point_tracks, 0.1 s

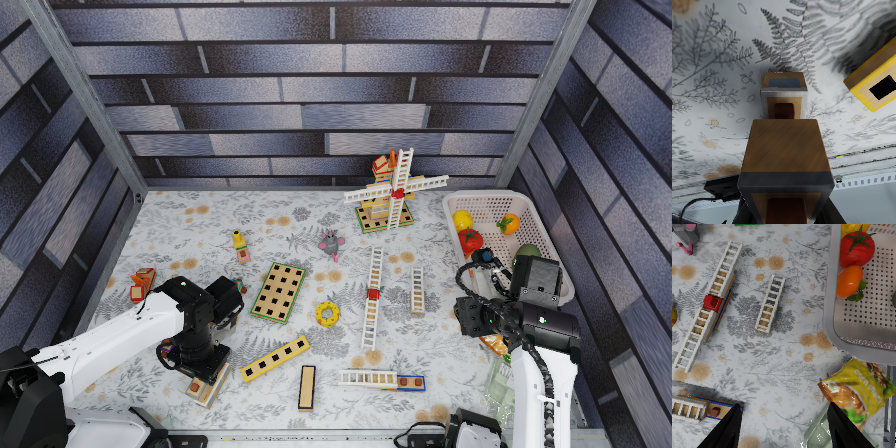R 266 164 728, -10 9 99, 99 -13 11, 58. L -272 316 772, -9 79 61, 94 27 -22, 31. Camera 874, 0 -64 -77
0: (505.9, 317.7, 0.609)
1: (453.0, 310.9, 0.723)
2: (490.8, 304.7, 0.732)
10: (196.2, 342.5, 0.698)
11: (215.2, 381.2, 0.766)
12: (193.9, 372.2, 0.777)

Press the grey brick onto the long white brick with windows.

0: (505.9, 317.7, 0.609)
1: (453.0, 310.8, 0.723)
2: (490.8, 304.6, 0.732)
10: (197.9, 344.3, 0.707)
11: (209.7, 380.4, 0.777)
12: (201.4, 376.9, 0.781)
